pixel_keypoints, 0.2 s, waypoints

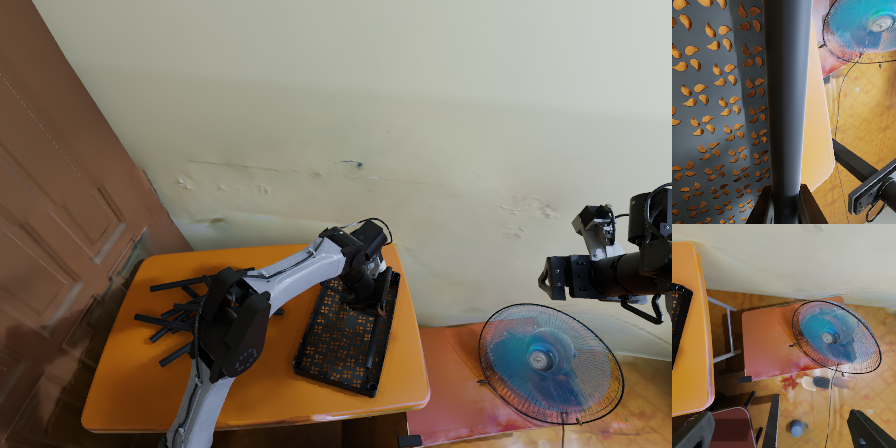R 408 101 607, 3 24 97, 100 4 -5, 92. L 97 202 809, 44 69 57, 85 -13 -50, 16. Camera 819, 0 -69 -73

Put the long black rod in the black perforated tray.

R786577500 L523594535548640533539641523
